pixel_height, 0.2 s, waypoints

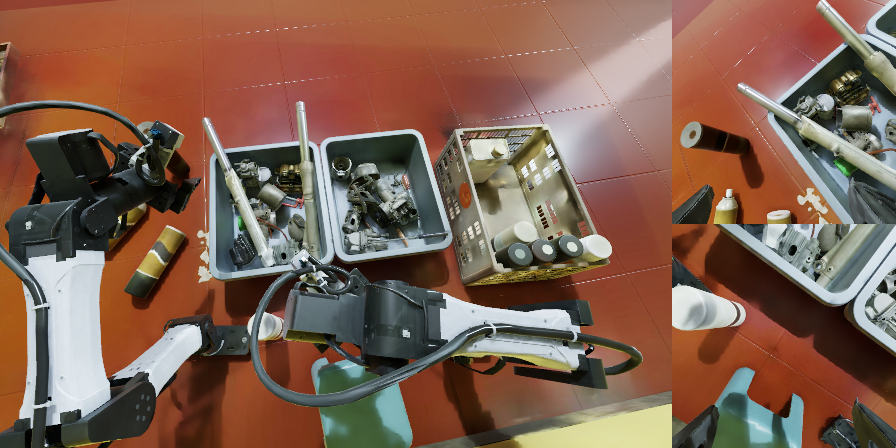R 1 544 57, -25 94 24, 73 2 69, 87. L -306 491 307, 16 64 75, 83 32 -46, 88. Camera 818, 2 93 37, 100 -2 0

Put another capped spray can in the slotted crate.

R308316274505498501501 L174169328499501499501
